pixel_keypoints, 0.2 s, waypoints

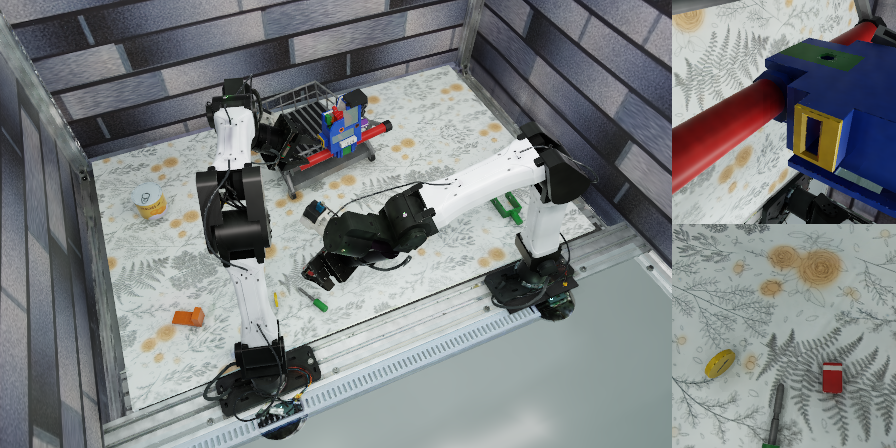R -29 68 954, -61 20 77, 56 -58 60, 93. L -57 -157 1042, 75 11 65, 50 -73 -47, 50. Camera 955, 0 -59 -81

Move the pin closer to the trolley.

R527568502479618517514556509 L426372500483369498465412501
